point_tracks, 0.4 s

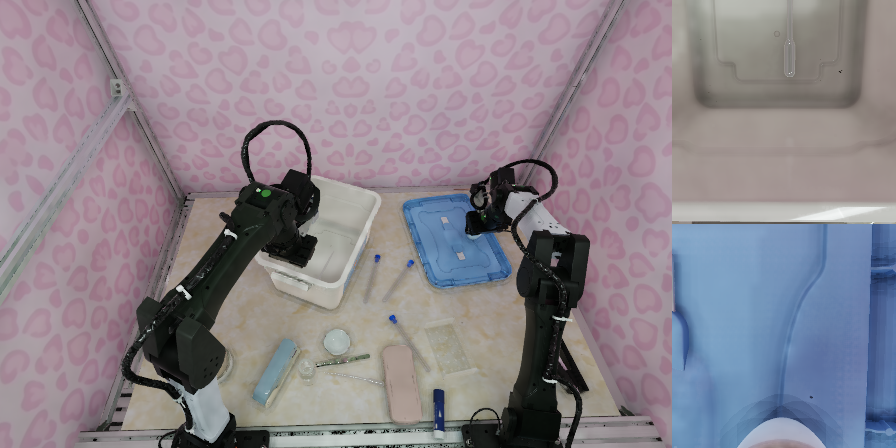R 417 17 1067, -5 33 94, 99 -13 10, 44. L -88 80 796, 10 47 88, 92 29 -26, 32. Camera 885, -2 -63 -77
0: (493.8, 215.7, 0.954)
1: (464.9, 231.2, 1.064)
2: (485.0, 228.5, 1.070)
10: (284.8, 236.3, 0.691)
11: (307.2, 263.7, 0.789)
12: (286.5, 256.4, 0.802)

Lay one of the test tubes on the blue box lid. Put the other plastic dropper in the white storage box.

0: (493.8, 215.0, 0.952)
1: (462.5, 231.4, 1.061)
2: (488.1, 227.8, 1.069)
10: (284.8, 236.4, 0.691)
11: (308.6, 264.2, 0.788)
12: (285.2, 255.9, 0.803)
